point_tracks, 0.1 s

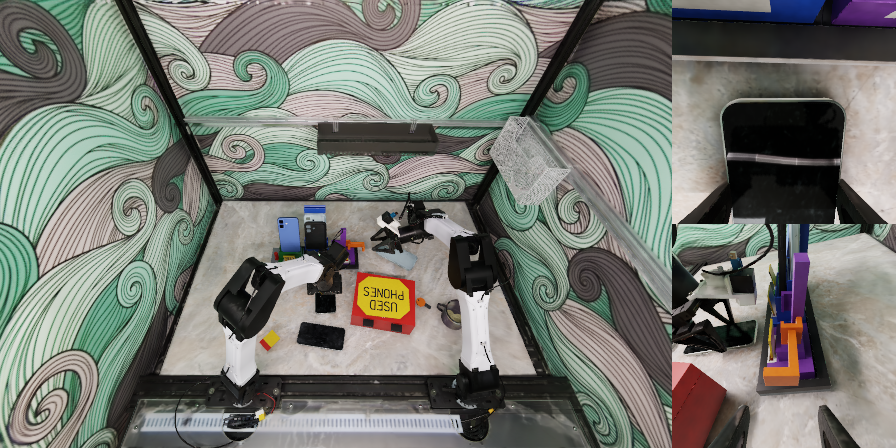R 138 70 975, -93 29 24, -1 -64 76, 47. L -37 225 952, 2 45 89, 100 -5 1, 71. Camera 894, 1 -64 -77
0: (407.9, 233.9, 0.947)
1: (375.7, 250.3, 0.950)
2: (373.6, 237.1, 1.001)
10: (323.3, 279.5, 0.844)
11: (338.3, 288.1, 0.952)
12: (312.2, 289.4, 0.951)

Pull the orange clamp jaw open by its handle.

0: (407.9, 233.9, 0.947)
1: (375.7, 250.2, 0.950)
2: (373.6, 237.2, 1.001)
10: (322.8, 277.5, 0.833)
11: (331.9, 286.4, 0.941)
12: (317.5, 287.0, 0.941)
